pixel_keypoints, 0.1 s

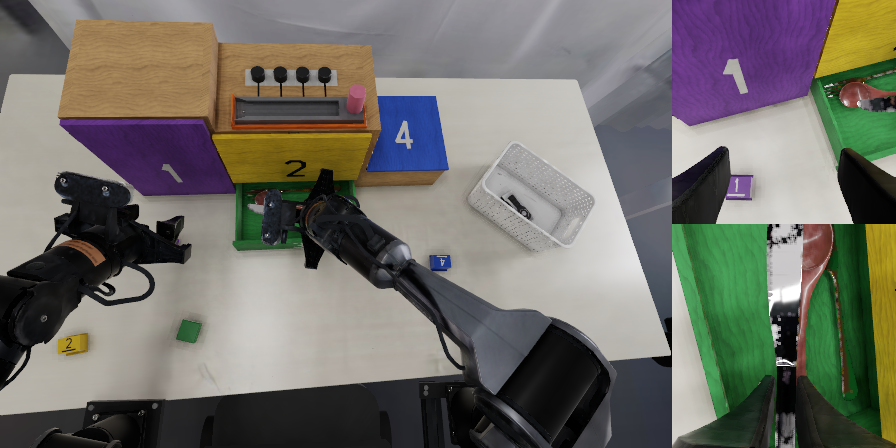R -44 -13 642, -20 -7 98, 16 -99 -3, 11. L -263 -8 502, 8 -37 93, 97 24 2, 60. Camera 707, 9 -30 -95

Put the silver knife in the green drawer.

R477486570467495557469480559 L261547500348501500292480500
